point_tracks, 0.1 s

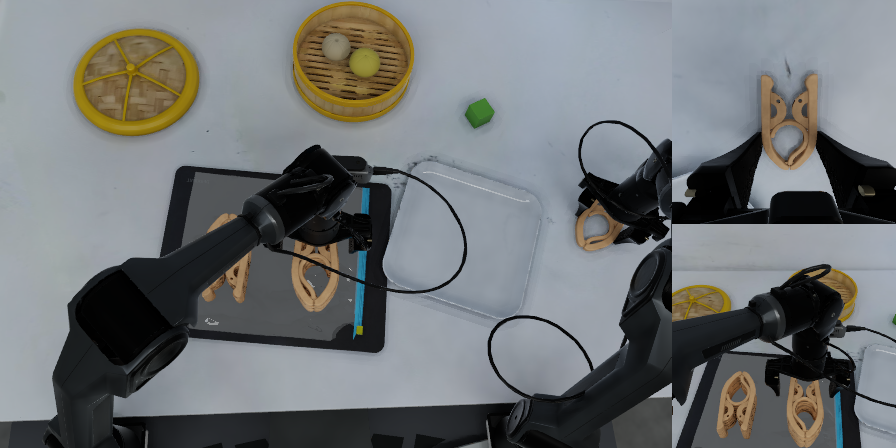R 441 -2 972, -6 36 93, 76 62 -19, 68. L -30 28 871, -7 36 93, -100 -3 -6, 99. Camera 901, 5 -35 -94
0: (640.7, 192.9, 0.861)
1: (579.0, 206.5, 0.981)
2: (624.2, 239.2, 0.964)
10: (319.4, 212.3, 0.760)
11: (275.9, 241.6, 0.868)
12: (355.9, 244.0, 0.875)

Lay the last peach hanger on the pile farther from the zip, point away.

0: (642.9, 192.1, 0.854)
1: (581.6, 206.2, 0.973)
2: (623.1, 237.7, 0.958)
10: (317.2, 211.2, 0.753)
11: (275.5, 240.1, 0.863)
12: (356.3, 243.1, 0.867)
